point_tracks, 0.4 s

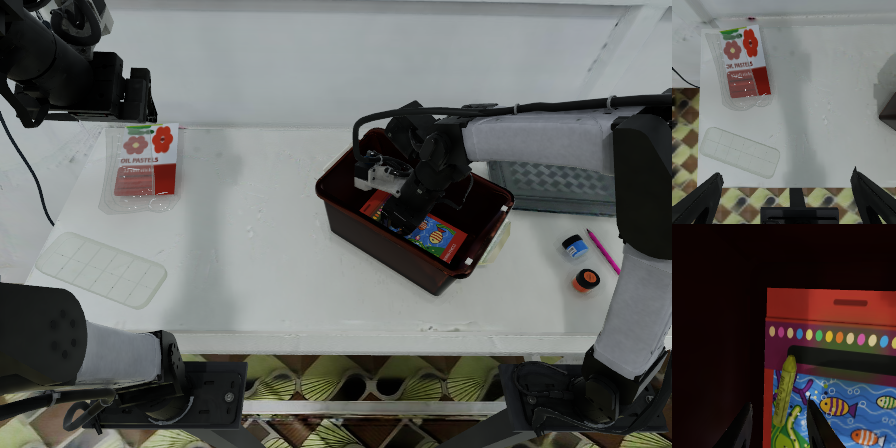R 102 9 732, -33 57 76, 54 -55 64, 36. L -279 -137 498, -1 11 99, 100 3 1, 92. Camera 654, 2 -58 -82
0: (424.1, 187.1, 0.642)
1: (384.6, 237.8, 0.714)
2: (398.4, 220.7, 0.750)
10: (42.1, 64.5, 0.379)
11: (156.7, 115.1, 0.499)
12: (66.4, 112.4, 0.498)

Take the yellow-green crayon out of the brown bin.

0: (424.1, 190.1, 0.646)
1: (385.4, 240.7, 0.718)
2: (398.9, 223.8, 0.754)
10: (42.0, 64.4, 0.379)
11: (156.6, 115.0, 0.499)
12: (66.3, 112.3, 0.498)
